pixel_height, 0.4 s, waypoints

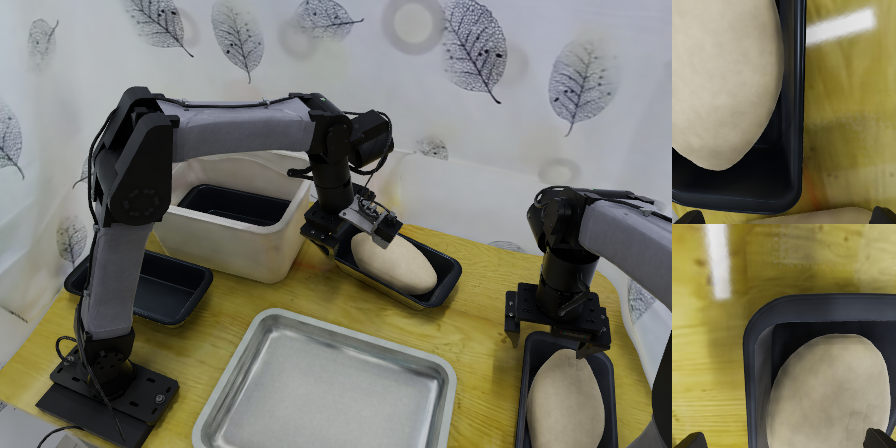R 310 586 340, 13 99 -10, 94 -15 -30, 83. L 14 571 541, 14 99 4, -57 12 -81, 83. Camera 692, 0 70 71, 100 0 0

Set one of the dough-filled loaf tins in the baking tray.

R538331115498505481492 L340241114521497495492
